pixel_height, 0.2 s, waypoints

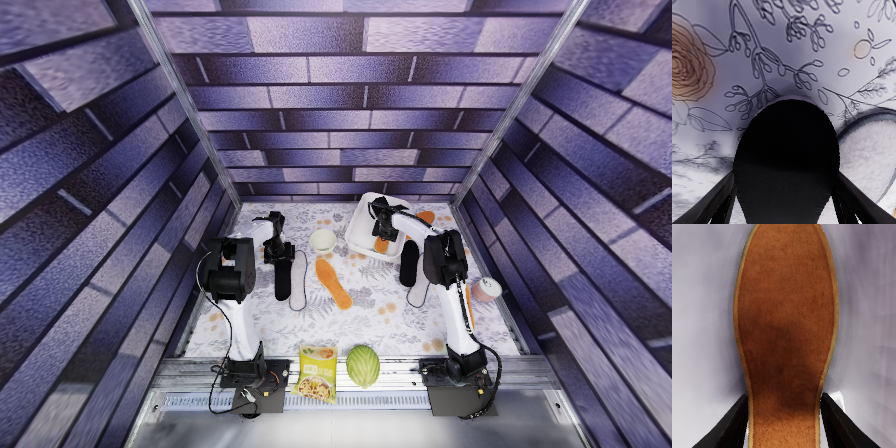R 223 775 566, 15 93 32, 92 -2 -39, 59. L -225 783 439, 5 100 1, 99 -5 15, 76. Camera 798, 0 77 64, 100 0 0

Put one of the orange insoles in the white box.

R385234025504502500496 L282263005498501505497
